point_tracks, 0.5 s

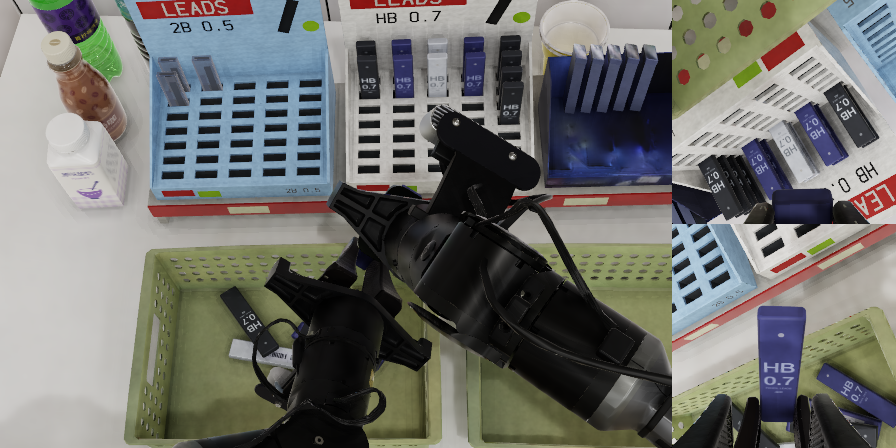R 53 2 708, -12 -14 98, 86 48 18, 25. L 23 32 777, 17 -60 78, -85 -50 -19, 19. Camera 879, -10 -45 -89
0: (439.7, 253.0, 0.590)
1: (379.3, 213.0, 0.704)
2: (427.8, 240.4, 0.712)
10: (338.2, 360.6, 0.683)
11: (343.1, 249.7, 0.773)
12: (381.2, 271.9, 0.781)

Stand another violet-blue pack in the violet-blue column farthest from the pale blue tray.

0: (439.0, 252.5, 0.590)
1: (378.9, 212.8, 0.704)
2: (427.0, 240.0, 0.712)
10: (336.4, 359.7, 0.682)
11: (344.8, 249.7, 0.772)
12: (376.4, 268.1, 0.779)
